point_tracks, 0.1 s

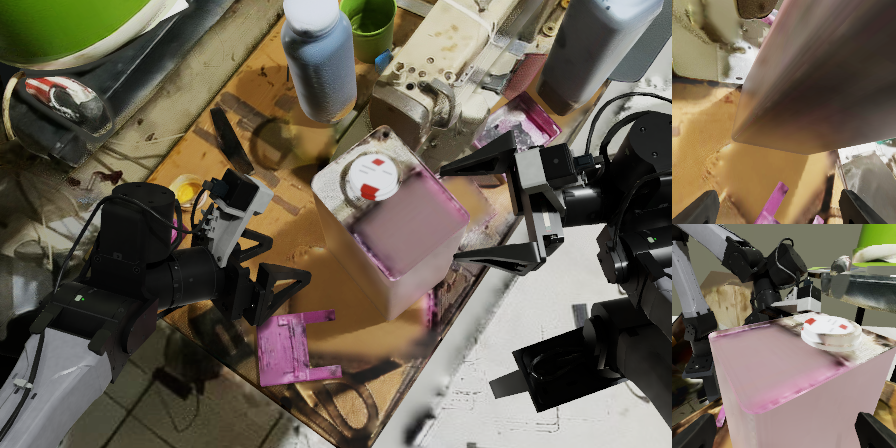R 126 -13 664, -99 12 3, -10 -95 30, 89. L -63 41 742, 78 -11 61, 58 48 -65, 77. Camera 853, -6 -30 -95
0: (577.8, 197.6, 0.660)
1: (468.5, 263.3, 0.648)
2: (451.5, 162.3, 0.680)
10: (183.5, 277.2, 0.668)
11: (304.4, 283.1, 0.710)
12: (259.1, 238.9, 0.774)

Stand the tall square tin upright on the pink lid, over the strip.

0: (577.7, 197.7, 0.660)
1: (468.6, 263.6, 0.648)
2: (451.4, 162.2, 0.680)
10: (180.2, 258.5, 0.664)
11: (306.0, 270.8, 0.681)
12: (274.7, 208.7, 0.742)
